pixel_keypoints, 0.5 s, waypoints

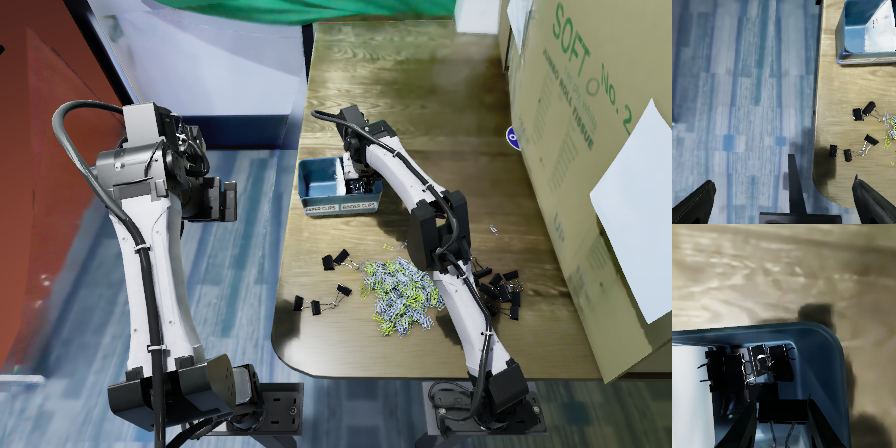R 77 -127 1041, 11 14 98, 99 -6 -10, 32. L -226 -28 689, -1 11 99, 100 -3 1, 92. Camera 866, -2 -57 -82

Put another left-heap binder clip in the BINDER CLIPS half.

R527414516517438514542434512 L342457500401474500336477500
